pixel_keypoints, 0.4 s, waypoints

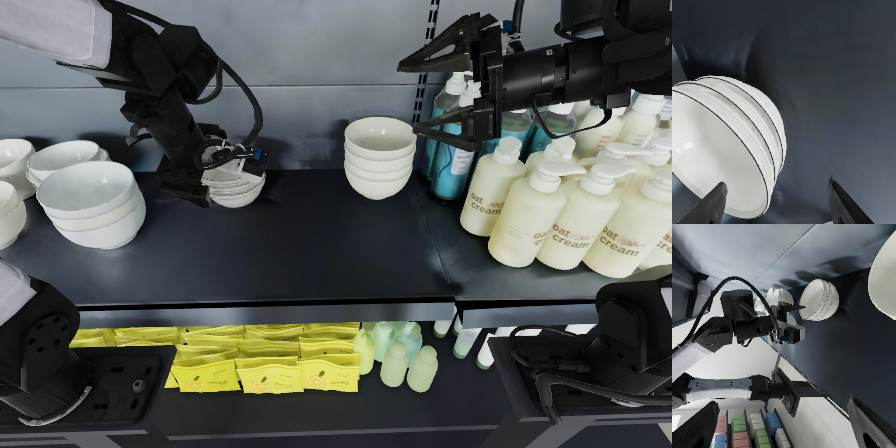R 96 -147 398, -91 2 41, 37 49 79, 91. L -209 -68 560, 3 45 89, -13 89 -44, 70. Camera 393, 0 -75 -66

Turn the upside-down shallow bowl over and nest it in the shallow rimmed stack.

R697284500572250495588366504 L331338430356467433378380455
